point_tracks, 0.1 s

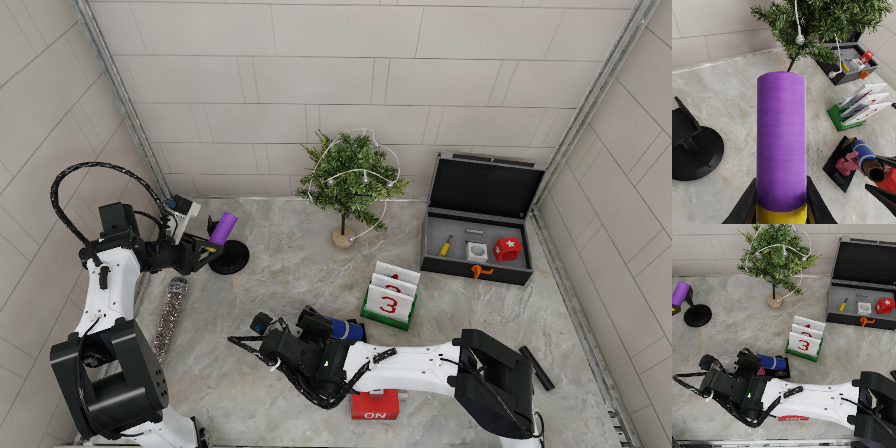R -72 210 855, -18 -29 94, -49 86 17, 59. L -263 50 847, 68 -10 73, 72 27 -64, 32. Camera 922, 1 -65 -76
0: (309.6, 354.3, 0.742)
1: (311.5, 306.0, 0.848)
2: (294.3, 335.8, 0.862)
10: (157.2, 256.5, 0.760)
11: (220.1, 251.3, 0.830)
12: (207.3, 243.8, 0.863)

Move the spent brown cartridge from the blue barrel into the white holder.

0: (309.6, 354.3, 0.742)
1: (307.1, 313.6, 0.852)
2: (298.6, 328.4, 0.858)
10: (157.1, 256.4, 0.759)
11: (218.0, 250.1, 0.835)
12: (209.1, 244.9, 0.858)
